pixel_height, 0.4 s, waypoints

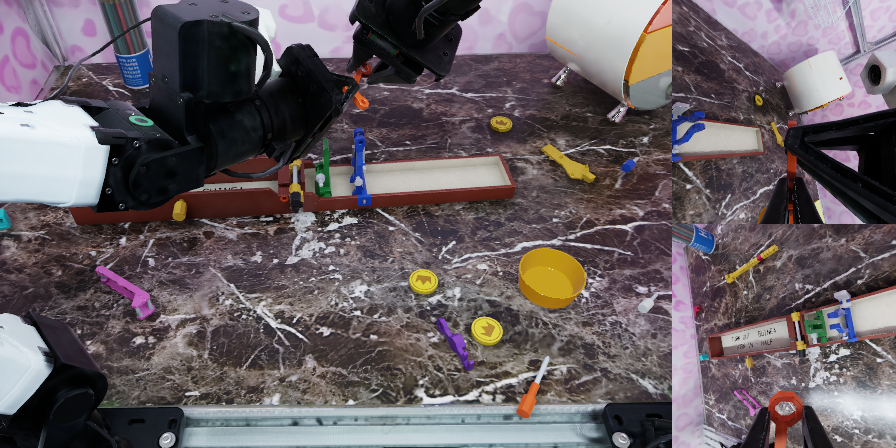R 24 305 521, -45 78 43, 83 55 -13, 19. L 3 311 490, 62 24 74, 52 -84 -17, 5. Camera 540, -2 72 70, 100 2 0

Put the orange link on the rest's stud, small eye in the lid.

R367068235500501500494 L345089231500499499496
